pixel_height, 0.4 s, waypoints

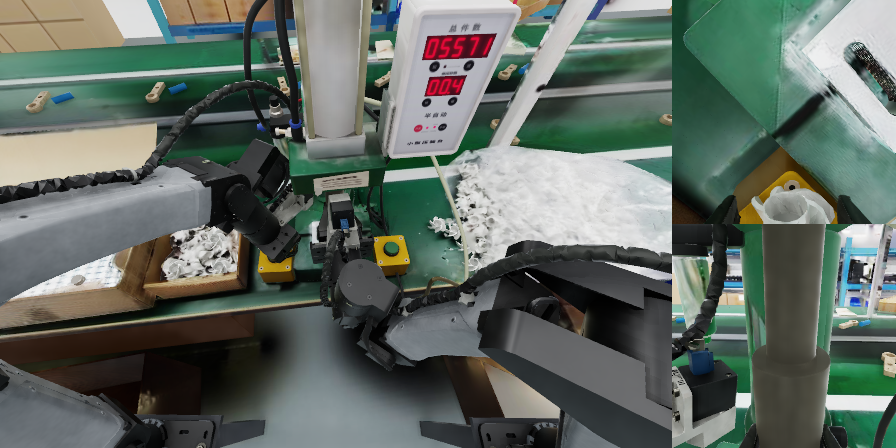R -5 386 300, -13 -9 99, 99 -1 13, 30. L -112 480 282, 18 96 23, 76 1 -64, 54. Camera 545, -1 82 57, 100 1 0

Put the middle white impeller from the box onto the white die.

R335207162501499500470 L284242068501500498499
